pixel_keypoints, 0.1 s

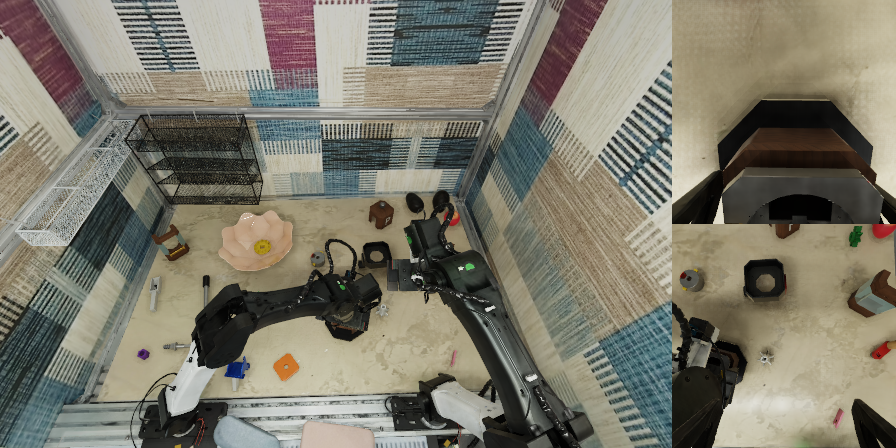R 180 117 727, 0 15 99, 100 -3 1, 93. L 24 268 901, 7 42 90, 97 18 -15, 92. Camera 893, -1 -64 -77

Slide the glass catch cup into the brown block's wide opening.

R592576500 L505623465529642467488627471
